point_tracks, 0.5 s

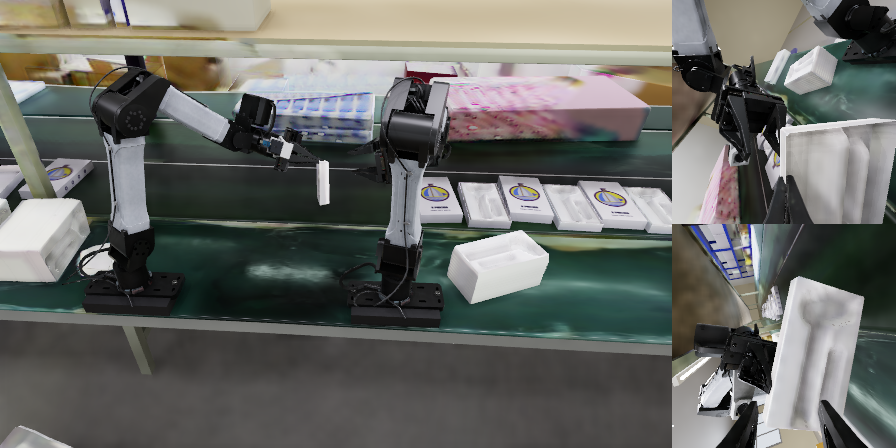R 45 -147 1091, -92 3 39, 19 90 38, 46. L -41 -148 1078, 94 33 -13, -31 94 13, 2. Camera 710, 0 -81 -59
0: (404.8, 157.4, 1.044)
1: (352.7, 148.3, 1.079)
2: (357.6, 174.9, 1.104)
10: (271.1, 145.2, 1.093)
11: (316.9, 165.3, 1.080)
12: (319.7, 156.3, 1.077)

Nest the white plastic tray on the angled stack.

0: (404.6, 157.1, 1.044)
1: (352.5, 146.1, 1.075)
2: (356.8, 173.2, 1.103)
10: (268.2, 144.6, 1.084)
11: (314.6, 161.5, 1.061)
12: (315.8, 153.2, 1.052)
